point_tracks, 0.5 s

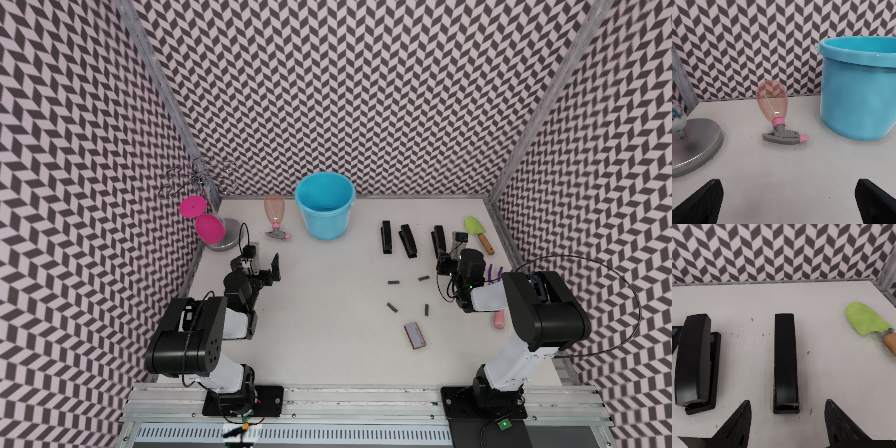R 374 94 962, 6 -44 90, 100 3 -5, 54. L -231 99 897, 8 -66 75, 100 7 -5, 93. Camera 885, -2 -64 -77
0: (460.1, 273.5, 0.855)
1: (437.0, 251.9, 0.964)
2: (459.4, 252.7, 0.961)
10: (249.9, 287.6, 0.807)
11: (279.7, 257.2, 0.894)
12: (243.9, 254.6, 0.900)

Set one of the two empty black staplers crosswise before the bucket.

0: (459.3, 271.5, 0.860)
1: (436.3, 250.9, 0.970)
2: (458.2, 251.4, 0.967)
